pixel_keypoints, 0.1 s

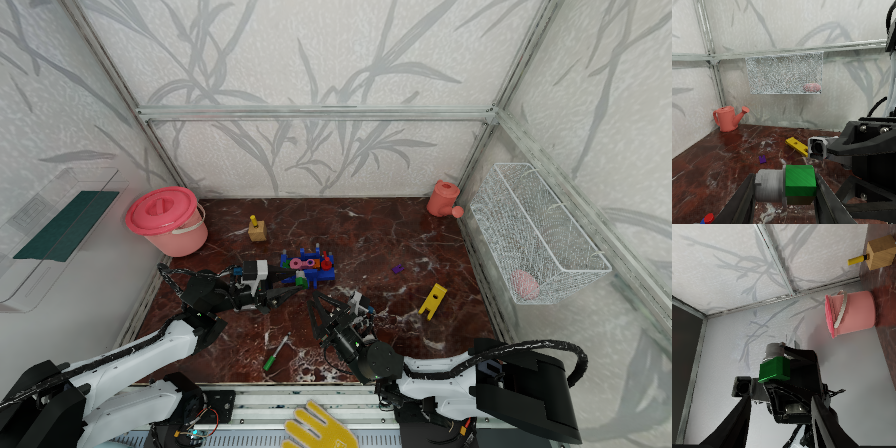R -48 176 583, -64 -70 31, -35 63 70, 45. L -93 130 591, 97 -23 7, 23 79 -57, 37. Camera 797, 0 -64 -77

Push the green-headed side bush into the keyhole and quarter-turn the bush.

R507670502477595491469614501 L409602500462598505459570495
